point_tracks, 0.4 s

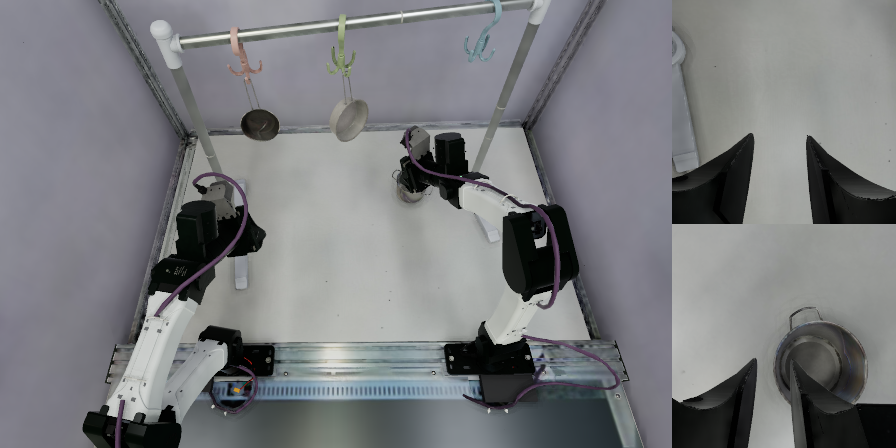R 186 -131 1033, -52 -30 80, 77 -57 28, 24. L -186 20 863, 29 -41 87, 92 -13 -36, 38. Camera 973, -4 -49 -87
0: (436.8, 185.6, 0.937)
1: (398.7, 180.2, 1.027)
2: (410.3, 171.6, 1.039)
10: (225.4, 258.8, 0.759)
11: (264.9, 231.5, 0.853)
12: (243.1, 234.5, 0.874)

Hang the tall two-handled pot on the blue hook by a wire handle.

0: (435.4, 186.9, 0.949)
1: (397.5, 182.4, 1.039)
2: (409.0, 173.8, 1.052)
10: (225.4, 258.8, 0.759)
11: (264.8, 231.4, 0.852)
12: (243.2, 234.5, 0.874)
